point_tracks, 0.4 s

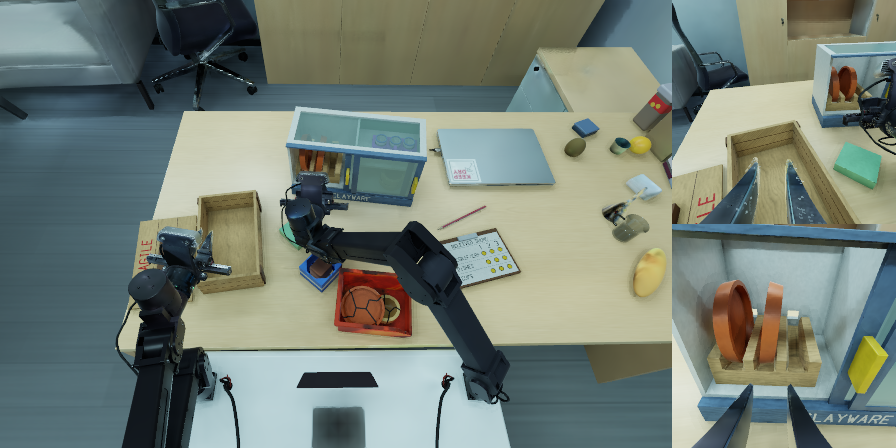R -47 -104 953, 11 -74 67, 99 8 -7, 25. L -279 26 769, 15 -74 65, 99 15 -7, 18. Camera 866, 2 -52 -85
0: (311.1, 217.7, 0.873)
1: (309.7, 184.0, 0.955)
2: (326.6, 185.3, 0.952)
10: (179.9, 283.9, 0.690)
11: (213.2, 237.3, 0.767)
12: (195.8, 234.7, 0.770)

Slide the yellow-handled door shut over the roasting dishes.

0: (339.4, 226.1, 0.841)
1: (332.4, 193.1, 0.931)
2: (357.3, 195.8, 0.927)
10: (179.8, 283.9, 0.690)
11: (213.4, 237.4, 0.767)
12: (195.5, 234.6, 0.770)
